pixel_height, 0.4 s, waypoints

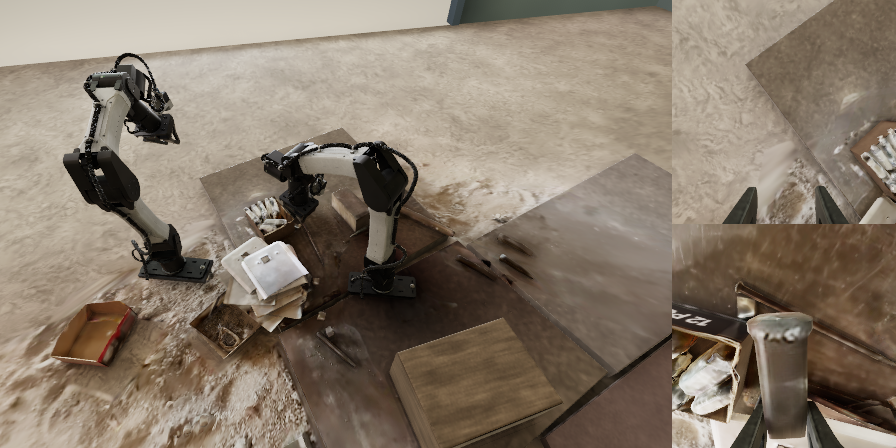R -111 770 700, -6 99 9, 79 10 -60, 25. L -500 598 857, 14 90 41, 99 -12 -8, 35. Camera 887, 0 75 66, 100 0 0

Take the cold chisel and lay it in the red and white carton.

R264195160517457527475 L199150256496508452499
